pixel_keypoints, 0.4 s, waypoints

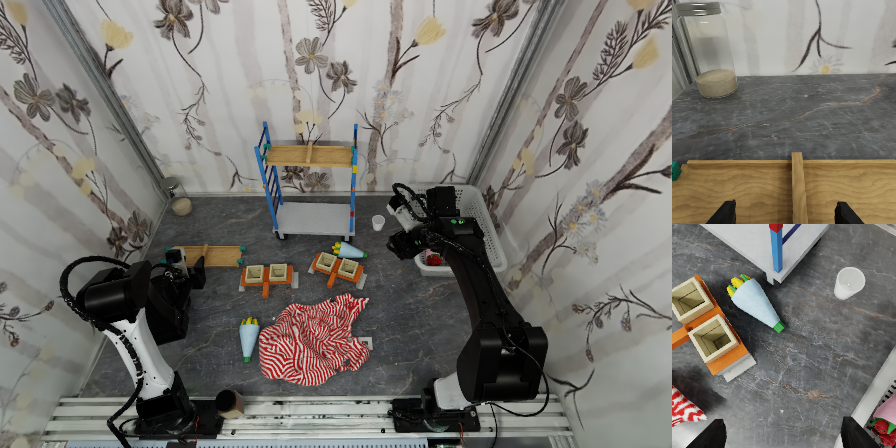R 168 43 836, -36 12 93, 81 -45 37, 59. L -449 114 985, -2 -65 76, 100 0 2, 54. Camera 891, 0 -63 -77

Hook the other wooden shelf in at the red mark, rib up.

R591518500551536498575513502 L351595538378552539352552541
